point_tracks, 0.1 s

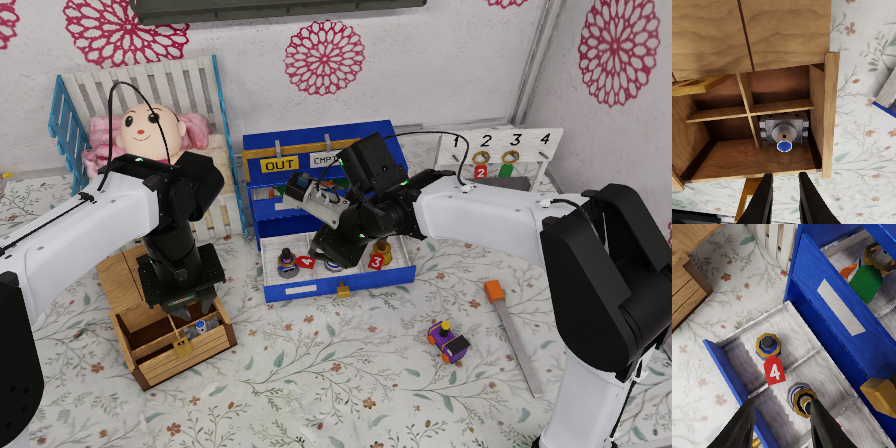R -23 26 818, -55 25 80, 41 -75 52, 43. L -202 121 747, 0 67 74, 91 -31 28, 21. Camera 745, 0 -66 -76
0: (366.8, 221.4, 0.722)
1: (312.7, 256.5, 0.802)
2: (329.9, 225.9, 0.834)
10: (175.2, 256.5, 0.658)
11: (208.6, 303.7, 0.752)
12: (180.6, 313.9, 0.741)

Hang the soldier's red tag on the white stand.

0: (358.9, 209.4, 0.746)
1: (315.1, 262.1, 0.815)
2: (324.6, 231.3, 0.855)
10: (175.2, 256.6, 0.658)
11: (208.7, 303.7, 0.752)
12: (180.5, 314.0, 0.741)
